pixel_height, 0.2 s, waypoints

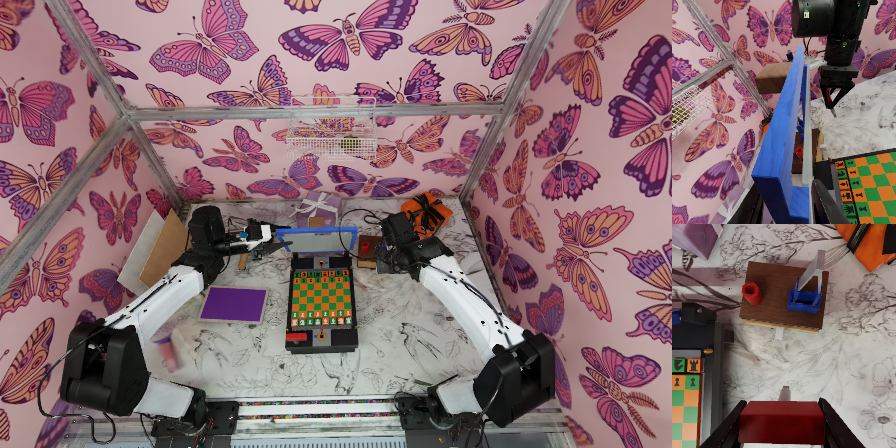R 146 696 428, -2 87 49, 100 0 4, 48. L -126 595 441, 97 9 24, 17 48 -86, 33. Camera 888, 0 78 63, 100 1 0

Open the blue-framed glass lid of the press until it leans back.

R391261192500500500488 L285218306484493495503
